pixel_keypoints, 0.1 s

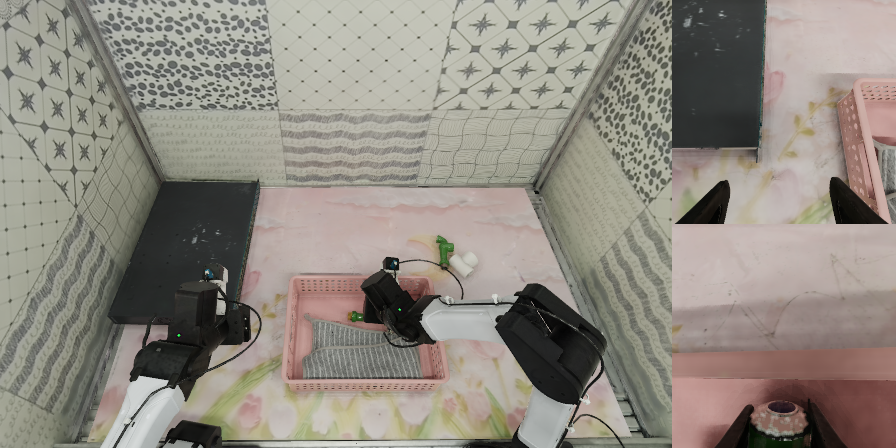R 101 191 956, -16 1 99, 98 12 16, 37. L -218 183 802, 5 -7 100, 100 -5 -6, 70. Camera 886, 1 -63 -78

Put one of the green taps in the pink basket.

R556633500528615499554619501 L372664500416633500372635500
